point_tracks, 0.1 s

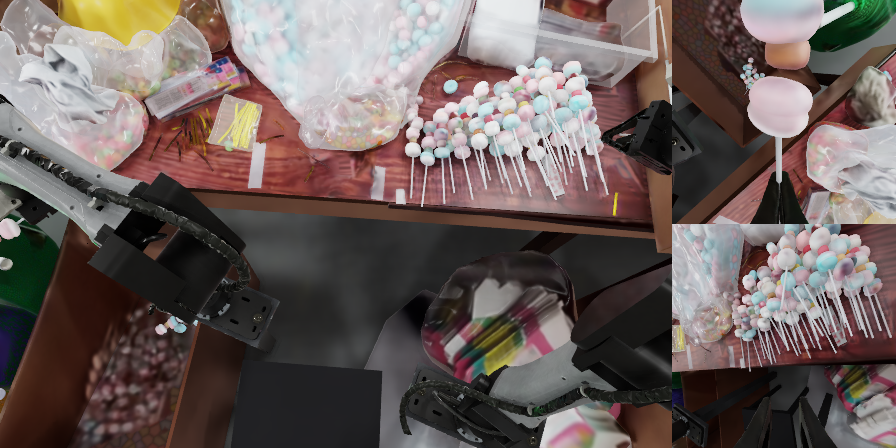R 381 -113 652, -28 -18 94, 88 35 33, 22. L -410 -31 678, -27 29 92, -69 -72 2, 2. Camera 814, 0 -34 -94
0: (705.9, 142.3, 0.539)
1: (606.0, 134.3, 0.645)
2: (627.0, 146.6, 0.659)
10: (16.2, 168.6, 0.567)
11: (40.4, 196.3, 0.678)
12: (51.2, 207.8, 0.677)

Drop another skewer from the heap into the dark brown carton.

0: (705.8, 142.3, 0.539)
1: (606.0, 134.2, 0.645)
2: (627.0, 146.6, 0.659)
10: (13.4, 178.5, 0.565)
11: (37.0, 208.8, 0.673)
12: (47.9, 218.9, 0.673)
